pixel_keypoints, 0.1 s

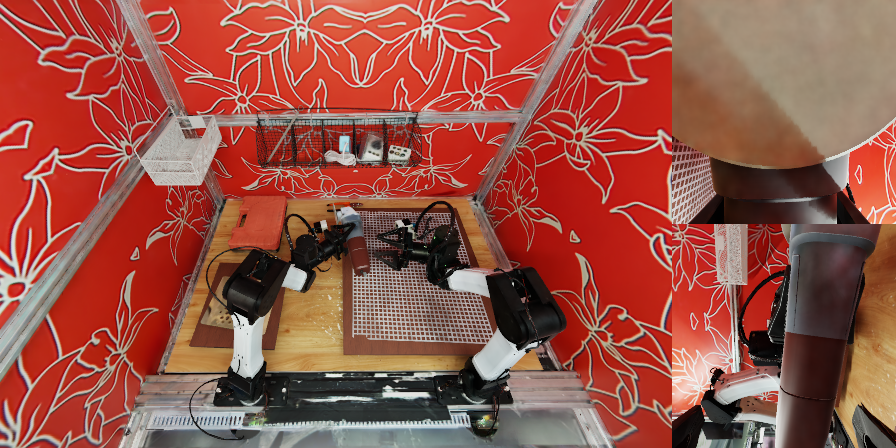R 132 69 816, -98 -12 14, 4 64 77, 92. L 54 28 901, 81 -49 33, -12 -69 -72, 57. Camera 872, -1 -65 -76

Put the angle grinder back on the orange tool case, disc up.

R599551511557529546560562530 L478529470509496483509506455
